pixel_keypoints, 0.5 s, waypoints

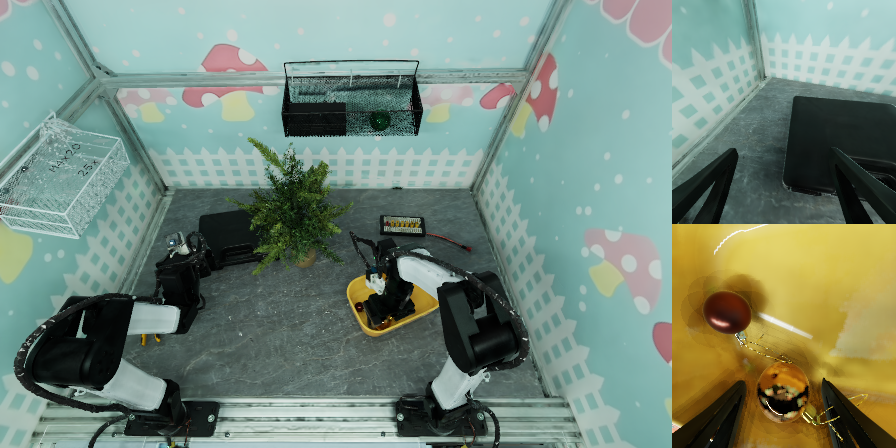R 126 257 869, -15 76 64, 91 -14 38, 72. L -412 78 914, -33 -54 78, 94 -27 21, 91. Camera 873, 0 -63 -78

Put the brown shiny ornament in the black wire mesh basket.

R558601501537646512556637495 L353585500
